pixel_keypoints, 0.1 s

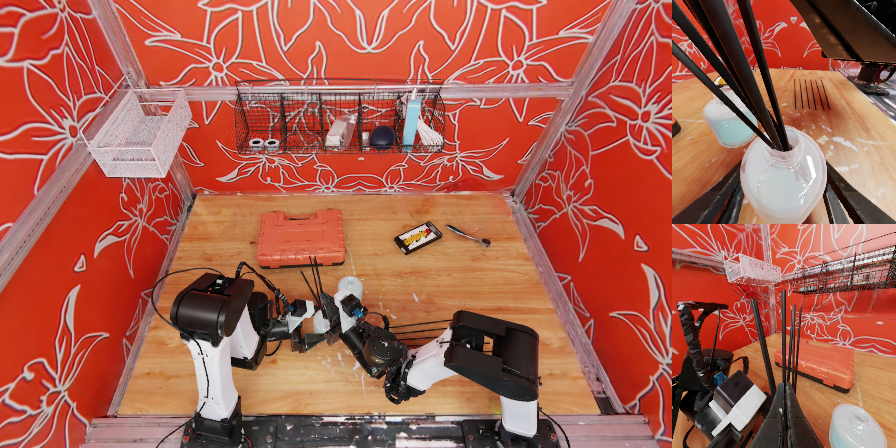R -25 170 790, -61 -66 44, 79 -44 43, 2. L -30 254 880, 97 -5 26, 21 74 -64, 67. Camera 877, 0 -65 -76

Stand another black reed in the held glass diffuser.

R522673500483617497495604504 L441656500492670503485627497
